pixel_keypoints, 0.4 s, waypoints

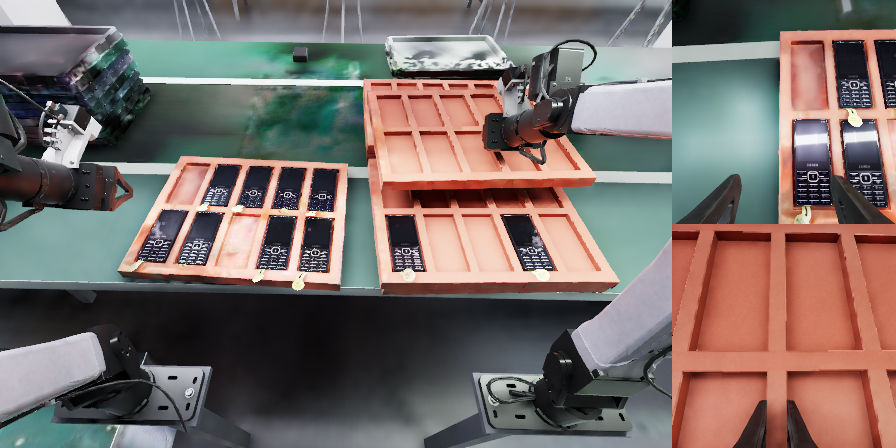R 327 -182 681, -3 -12 99, 100 -2 2, 15. L -384 -56 542, 4 0 100, 100 6 -4, 65. Camera 544, 0 -62 -78

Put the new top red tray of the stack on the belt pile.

R678315547643329537652329536 L205437500299453500246448500
